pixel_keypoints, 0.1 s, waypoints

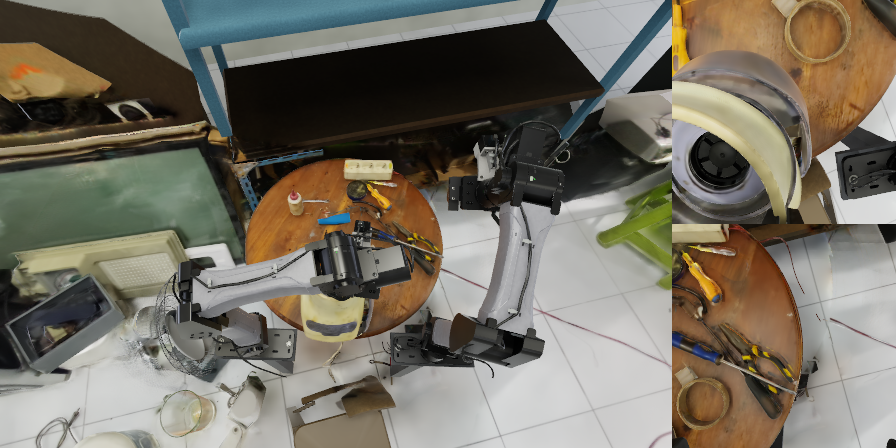R 297 -59 758, 0 -1 100, 100 2 0, 92. L 48 120 744, 15 19 97, 98 12 -18, 4. Camera 958, -1 -46 -89

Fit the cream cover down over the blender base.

R660453500 L522578507532580507524578506
